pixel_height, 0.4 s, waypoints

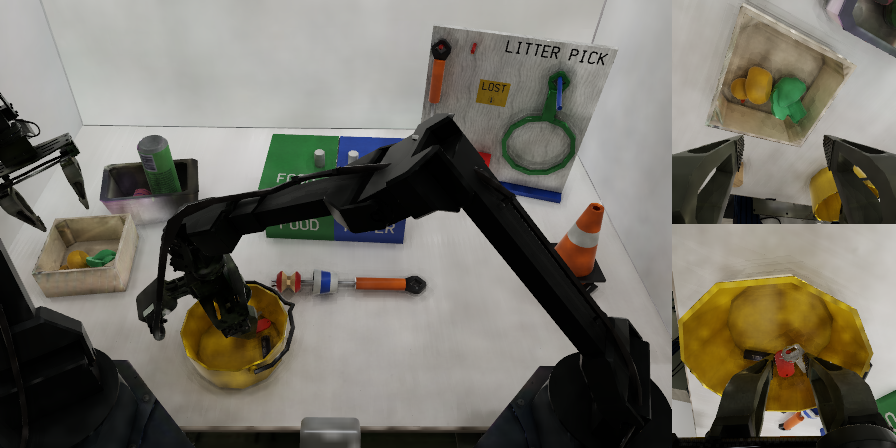R -141 660 458, 20 98 2, -37 5 93, 34. L -439 562 602, 29 95 -13, 83 -18 52, 65. Camera 697, 0 70 72, 100 0 0

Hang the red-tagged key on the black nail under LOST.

R241316055501500503494 L063213135500500500502
